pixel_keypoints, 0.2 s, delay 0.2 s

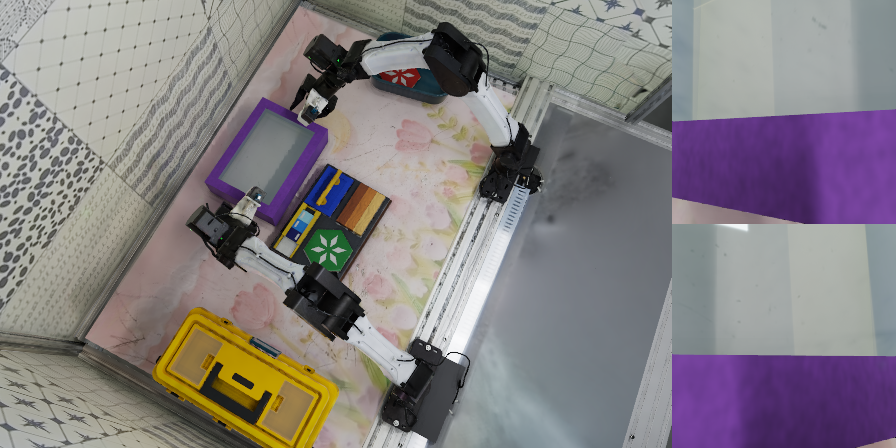R -94 -302 1306, -63 46 62, -75 -55 -35, 45. L -255 -26 1214, -13 -41 90, 76 55 36, 46. Camera 1189, 0 -31 -95

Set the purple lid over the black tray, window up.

R493291501476347502455321500 L397515502410493501390474503
